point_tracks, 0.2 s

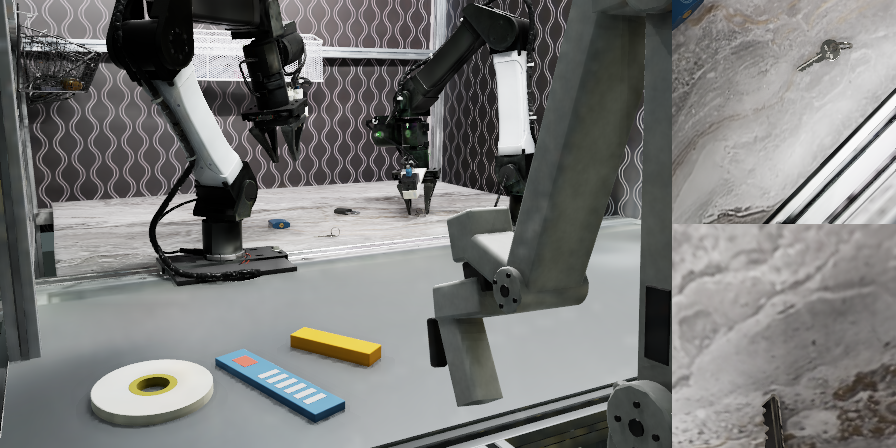R 186 -35 1404, 7 98 18, -96 2 29, 35. L -91 -125 1103, 19 90 40, 93 -2 -38, 37. Camera 271, 0 -98 -21
0: (415.8, 155.4, 1.382)
1: (430.6, 208.3, 1.396)
2: (406.3, 208.9, 1.411)
10: (269.4, 87.1, 1.055)
11: (299.5, 152.7, 1.093)
12: (270.7, 154.8, 1.114)

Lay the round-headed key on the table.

0: (415.7, 156.6, 1.384)
1: (429.6, 209.5, 1.398)
2: (406.8, 210.0, 1.412)
10: (269.4, 84.1, 1.053)
11: (301.9, 148.4, 1.093)
12: (273.9, 151.2, 1.115)
